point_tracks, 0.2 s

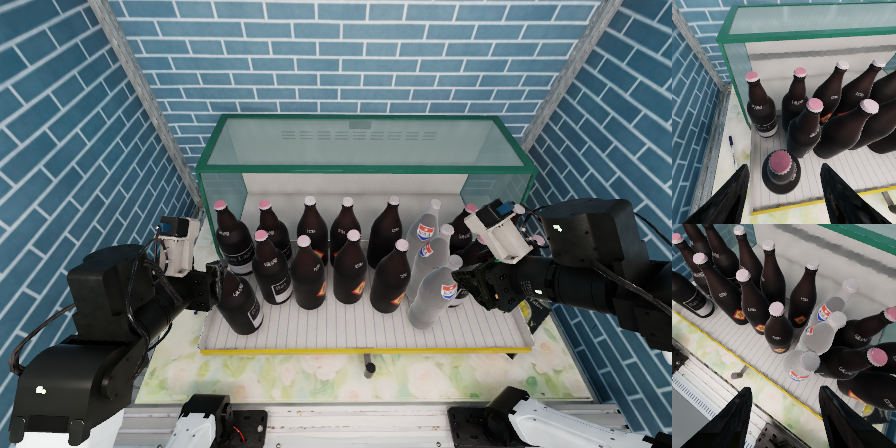R 229 74 481, -40 2 92, 82 -43 37, 59. L -231 71 506, 10 -33 94, 99 9 -7, 62. Camera 798, 1 -65 -76
0: (547.2, 279.0, 0.371)
1: (455.1, 279.4, 0.466)
2: (485.1, 256.7, 0.495)
10: (161.1, 303.3, 0.394)
11: (228.9, 266.0, 0.503)
12: (184.8, 261.3, 0.509)

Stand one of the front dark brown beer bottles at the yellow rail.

0: (547.4, 279.1, 0.371)
1: (455.1, 279.6, 0.466)
2: (485.4, 256.7, 0.495)
10: (162.9, 302.4, 0.398)
11: (226.7, 267.8, 0.512)
12: (182.9, 265.0, 0.515)
